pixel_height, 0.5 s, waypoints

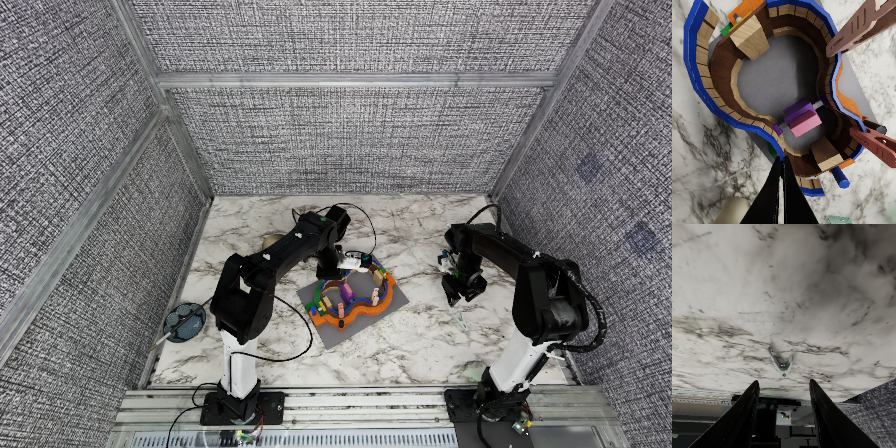R 358 816 388, 7 97 -25, 96 0 27, 49. L -1 779 448, 22 98 0, -6 2 -100, 3. Camera 880, 0 77 64, 100 0 0

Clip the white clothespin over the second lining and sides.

R457313013500496501501 L336276102500500500497
